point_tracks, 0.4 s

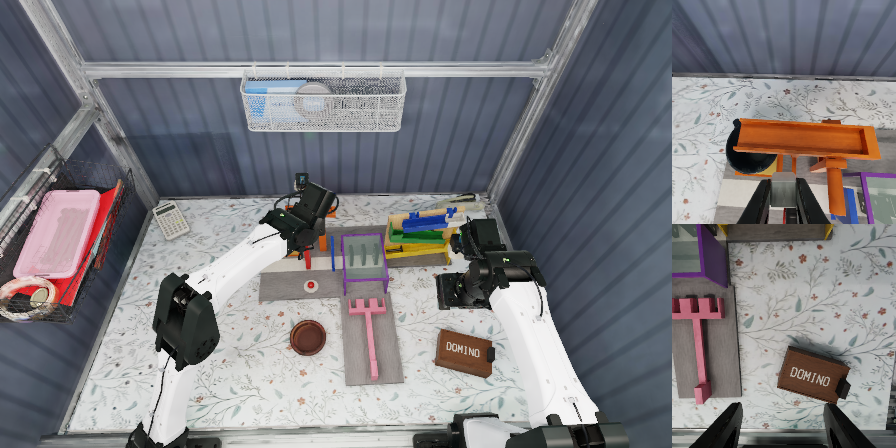R 253 156 782, 0 36 93, 100 -2 1, 56. L -85 -19 943, -12 -19 97, 99 -3 12, 16. Camera 925, -1 -63 -78
0: (475.1, 285.8, 0.670)
1: (437.3, 297.7, 0.781)
2: (472.7, 296.9, 0.782)
10: (304.7, 225.8, 0.827)
11: (309.8, 216.5, 0.946)
12: (295.7, 217.0, 0.941)

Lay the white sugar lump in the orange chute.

0: (475.1, 285.9, 0.670)
1: (437.1, 297.7, 0.781)
2: (473.0, 296.9, 0.782)
10: (301.4, 216.3, 0.835)
11: (308.5, 205.7, 0.952)
12: (295.9, 205.8, 0.950)
